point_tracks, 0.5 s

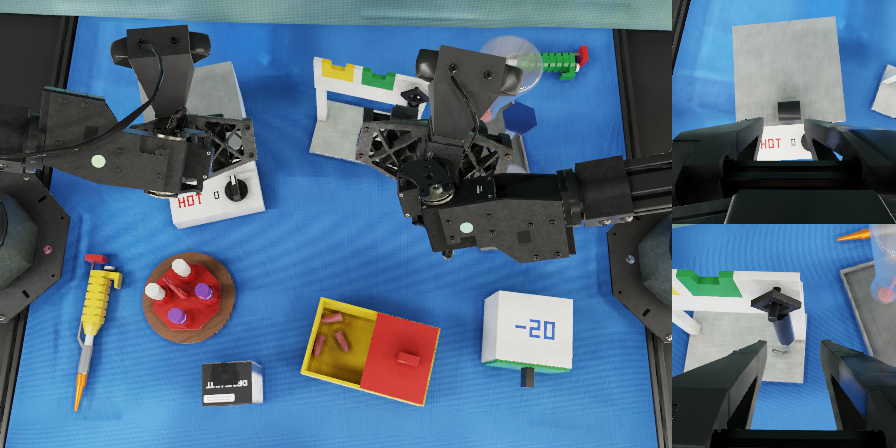R 103 -119 673, 6 -56 83, 98 18 5, 28. L -175 -97 714, -13 -23 96, 99 -13 10, 35. Camera 819, 1 -27 -96
0: (437.3, 169.2, 0.574)
1: (407.6, 113.0, 0.672)
2: (450.0, 121.0, 0.674)
10: (174.1, 154.1, 0.598)
11: (210.8, 139.1, 0.716)
12: (163.8, 144.7, 0.711)

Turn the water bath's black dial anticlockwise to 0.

0: (526.3, 141.2, 0.508)
1: (456.4, 99.4, 0.610)
2: (501.1, 106.7, 0.619)
10: (178.0, 153.4, 0.579)
11: (215.3, 147.2, 0.700)
12: (165.7, 141.2, 0.691)
